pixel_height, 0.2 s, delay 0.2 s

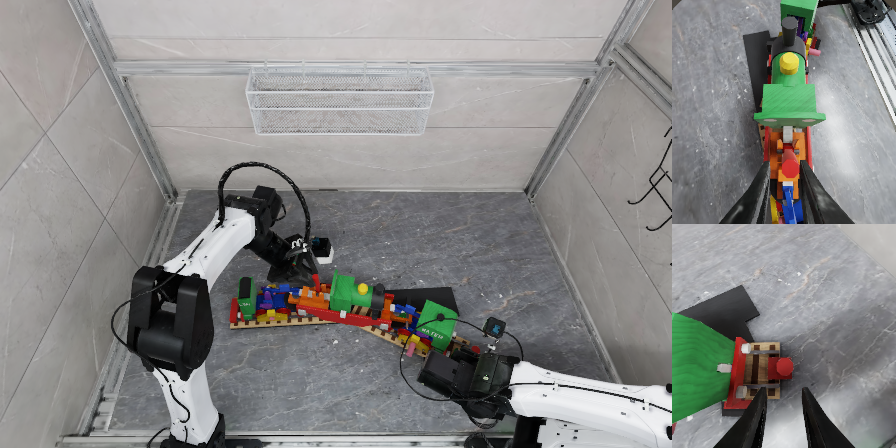R 301 804 295, 32 71 63, 89 -1 -45, 33. L -50 723 448, 64 76 -10, -17 1 -99, 28. Camera 888, 1 77 64, 100 -1 0

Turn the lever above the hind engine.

R475359084500500500501 L312280159499500501499
